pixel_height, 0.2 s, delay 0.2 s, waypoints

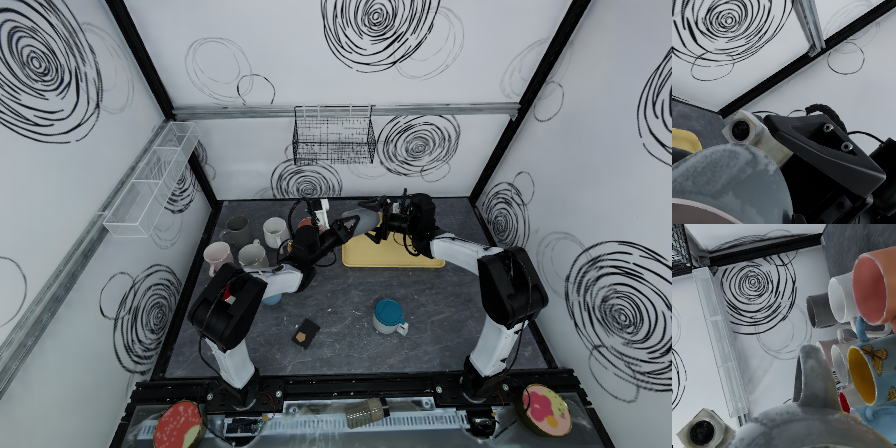R 85 640 574, -91 15 38, 6 97 -24, 95. L 58 614 538, 74 -10 66, 30 -83 -46, 11. Camera 875, 0 76 65, 100 0 0

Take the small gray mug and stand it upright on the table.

R367218237501499500500 L352219270503498498489
